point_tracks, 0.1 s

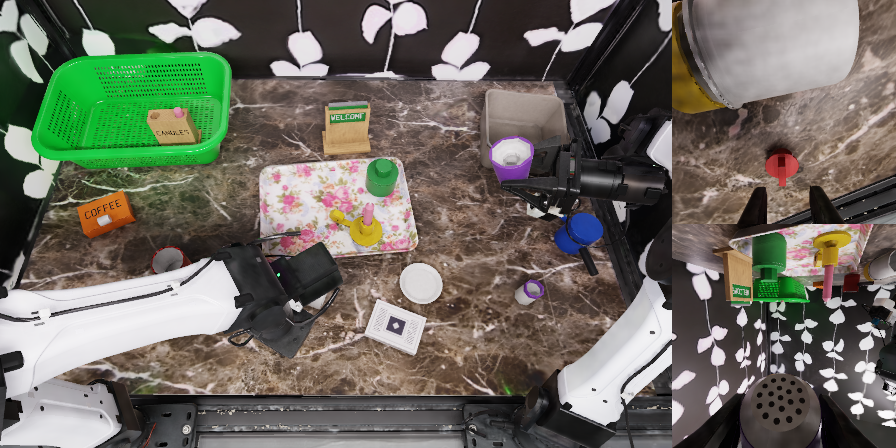R 277 -84 645, -94 -15 31, -29 85 -44, 52. L -87 172 656, 1 44 90, 86 45 -23, 30. Camera 719, 1 -45 -89
0: (598.7, 180.1, 0.607)
1: (514.1, 153.2, 0.660)
2: (509.6, 189.3, 0.629)
10: (269.9, 313.5, 0.548)
11: (294.9, 339.6, 0.650)
12: (269.0, 323.7, 0.662)

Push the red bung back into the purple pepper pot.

0: (598.7, 180.2, 0.607)
1: (513.8, 156.1, 0.658)
2: (510.0, 186.2, 0.631)
10: (265.5, 314.6, 0.544)
11: (290.2, 341.8, 0.645)
12: (263.9, 325.8, 0.657)
